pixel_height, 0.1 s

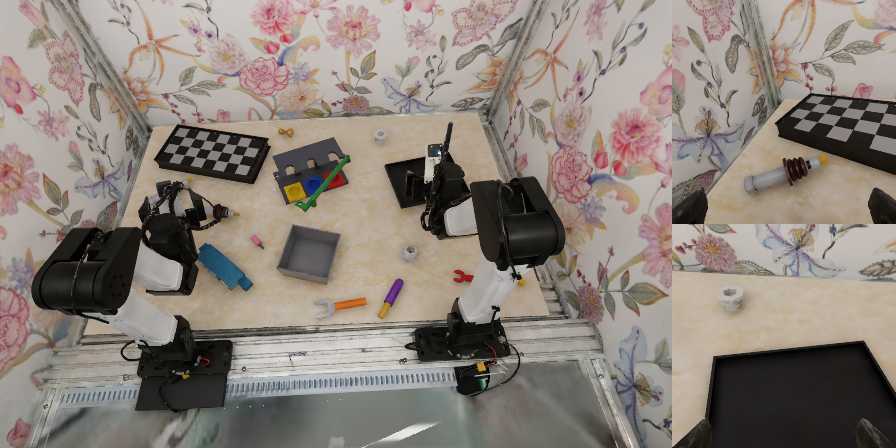R 220 743 622, -4 38 92, 100 -3 6, 83. L -422 689 514, -42 6 91, 89 19 40, 94. Camera 834, -2 85 53, 100 3 0

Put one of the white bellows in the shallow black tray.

R408156081490500501492
